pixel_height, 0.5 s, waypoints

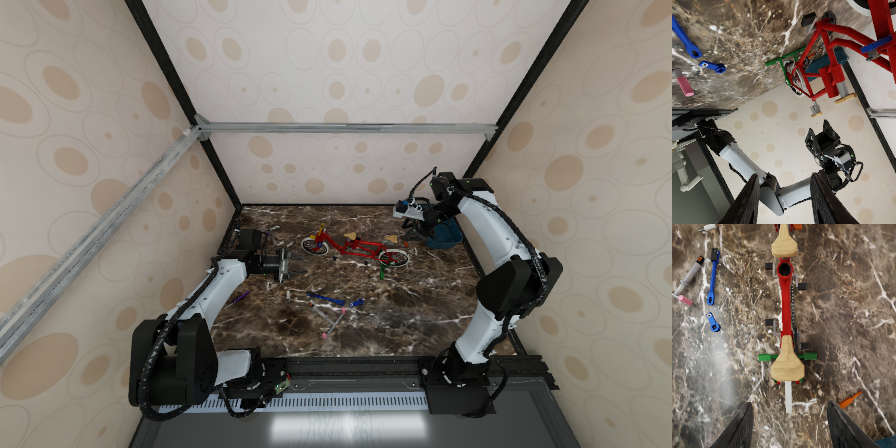R 244 553 431, -54 84 9, 18 1 98, 54. L -97 601 328, 89 41 20, 1 -45 89, 36. Camera 793, 1 76 65, 100 -1 0

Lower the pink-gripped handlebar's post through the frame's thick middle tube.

R400237234506492501501 L304266192500500500501
